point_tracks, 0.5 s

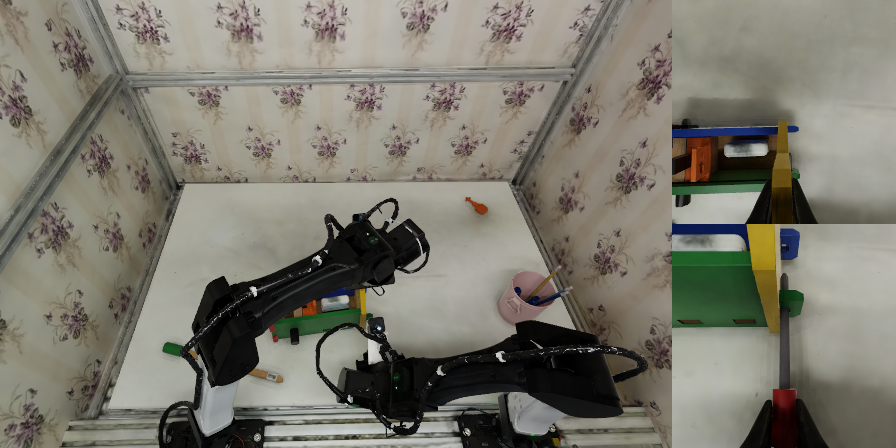R 87 298 838, -9 -11 99, 99 -12 8, 17. L 57 106 806, -6 17 98, 99 -11 8, 12. Camera 875, 0 -64 -77
0: (385.8, 382.2, 0.720)
1: (366.2, 355.4, 0.837)
2: (381.9, 353.0, 0.840)
10: (370.3, 269.9, 0.687)
11: (369.0, 271.3, 0.807)
12: (354.8, 273.1, 0.804)

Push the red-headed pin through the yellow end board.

0: (384.5, 372.5, 0.731)
1: (368.0, 347.3, 0.849)
2: (377.2, 345.9, 0.851)
10: (370.1, 269.8, 0.687)
11: (366.3, 271.6, 0.806)
12: (357.3, 272.8, 0.805)
